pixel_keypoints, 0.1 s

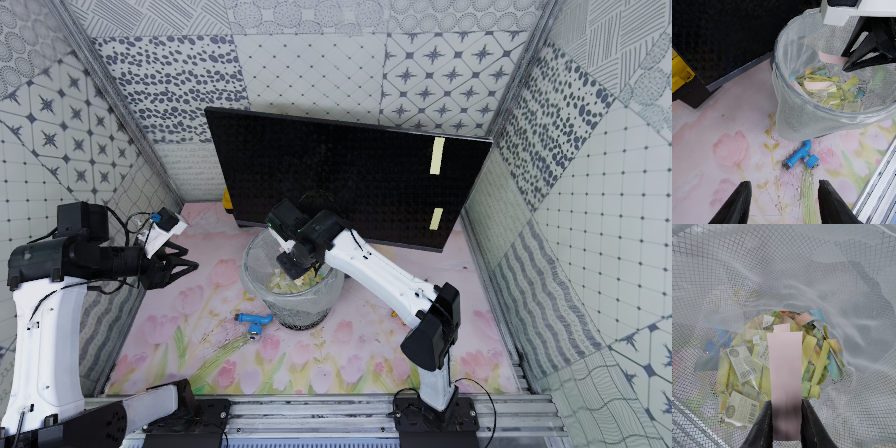R -98 99 744, -27 32 91, 74 -54 41, 18. L -323 77 646, 55 6 83, 67 56 -49, 45. Camera 888, -2 -63 -77

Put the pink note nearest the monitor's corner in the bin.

R468548536455572532465560527 L288557500358567500345539500
